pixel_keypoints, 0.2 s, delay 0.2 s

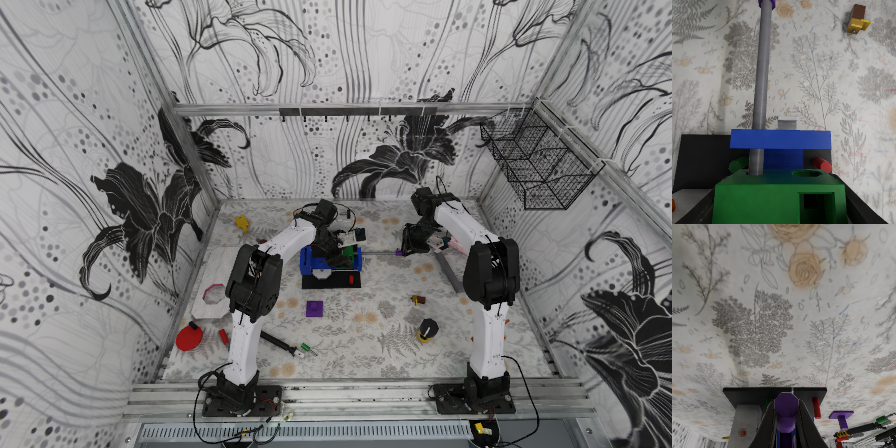R 234 93 960, -29 62 73, 1 76 -65, 16. L 41 109 948, 60 50 62, 3 76 -64, 66. Camera 895, -1 -64 -77

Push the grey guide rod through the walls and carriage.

R575509497558536493559544503 L492525503515557515515540487
